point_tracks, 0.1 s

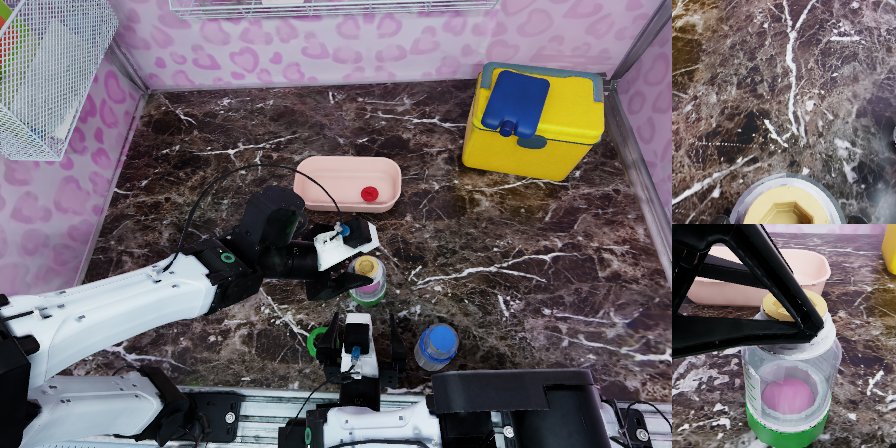R 44 154 616, 9 -75 66, 99 1 -13, 81. L 41 66 621, 85 12 51, 15 87 -46, 51. Camera 699, -8 -46 -88
0: (359.5, 401.5, 0.537)
1: (332.1, 320.5, 0.622)
2: (395.9, 323.3, 0.609)
10: (293.0, 260.0, 0.560)
11: (365.8, 286.4, 0.605)
12: (357.6, 245.3, 0.637)

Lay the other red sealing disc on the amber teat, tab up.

0: (359.6, 401.5, 0.537)
1: (345.1, 321.1, 0.619)
2: (382.5, 322.7, 0.612)
10: (276.3, 259.2, 0.547)
11: (351.8, 286.6, 0.592)
12: (343.7, 244.1, 0.625)
